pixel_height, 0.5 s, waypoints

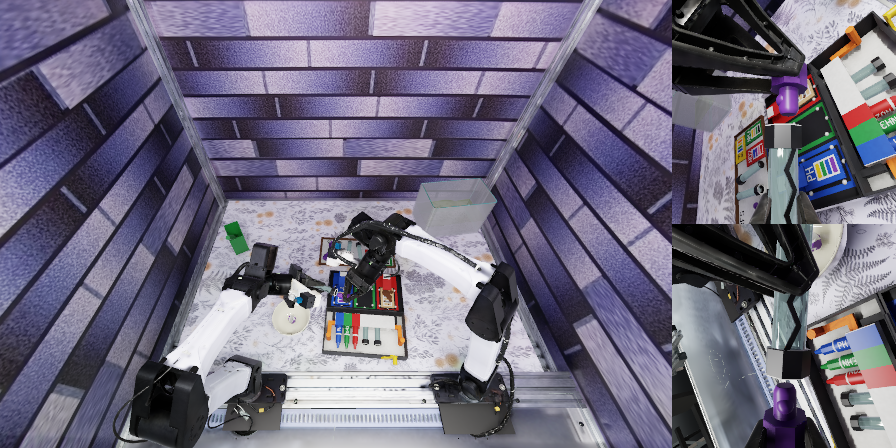R 35 683 323, -50 77 -40, 41 62 67, 21. L -44 697 357, 88 45 16, -22 68 -69, 17. Camera 886, 0 76 65, 100 0 0

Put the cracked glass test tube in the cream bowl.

R351296207501499500488 L319287189498500501486
